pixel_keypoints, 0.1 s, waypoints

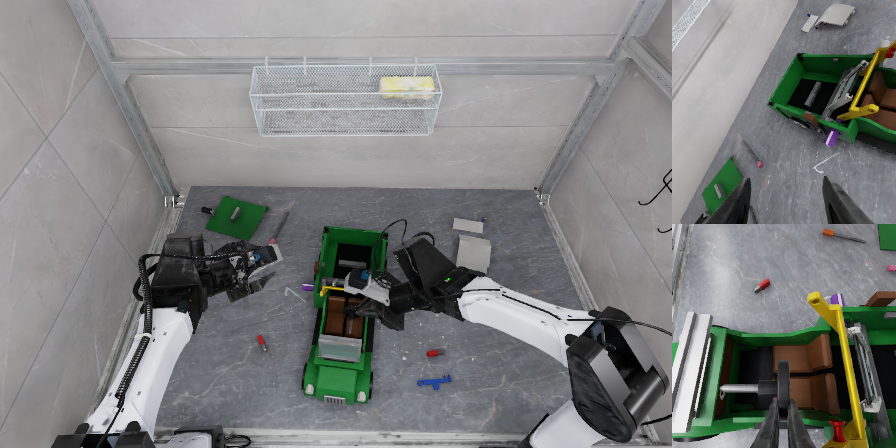R 54 182 828, -72 36 59, 15 -76 63, 7. L -145 78 799, 61 -17 78, 39 91 -11, 54. Camera 899, 0 -63 -78

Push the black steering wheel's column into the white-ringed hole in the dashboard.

R573613503527642506528629500 L369573517421589520402545543
